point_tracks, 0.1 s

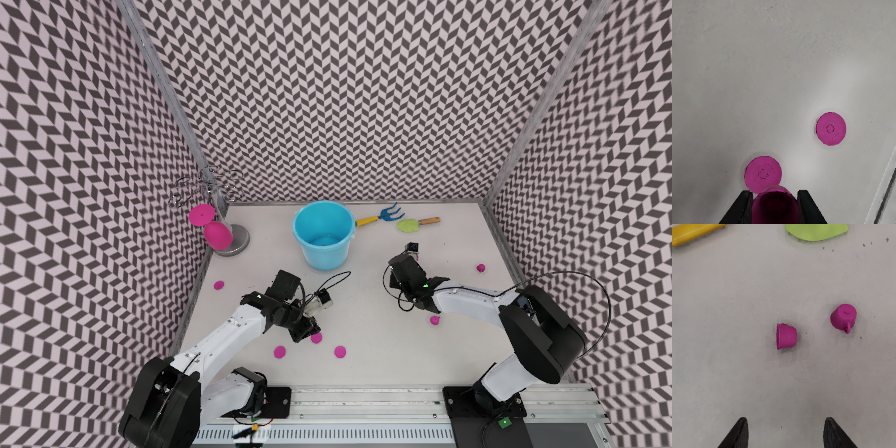R 221 157 911, 6 -13 99, 99 14 -4, 44. L -62 298 797, 54 48 69, 47 51 -72, 26. Camera 887, -2 -64 -77
0: (410.0, 283.8, 0.792)
1: (392.9, 269.9, 0.912)
2: (411.9, 272.7, 0.910)
10: (287.4, 316.4, 0.714)
11: (318.2, 332.7, 0.781)
12: (311.7, 320.5, 0.814)

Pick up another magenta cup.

0: (413.9, 271.8, 0.817)
1: (399.3, 262.8, 0.940)
2: (418.3, 267.1, 0.931)
10: (279.2, 329.9, 0.707)
11: (309.2, 338.5, 0.789)
12: (303.5, 327.0, 0.813)
